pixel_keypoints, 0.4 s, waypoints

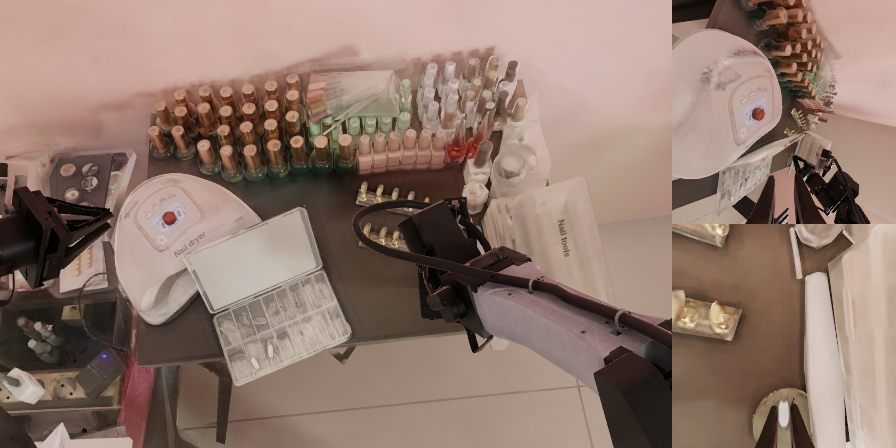R 168 87 849, 20 5 98, 98 -8 -19, 7. L -277 -3 737, 64 -25 72, 39 -70 -59, 12. Camera 823, 0 -45 -89

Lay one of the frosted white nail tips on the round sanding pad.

R628607499620600498637598499 L160539500268479498263512501
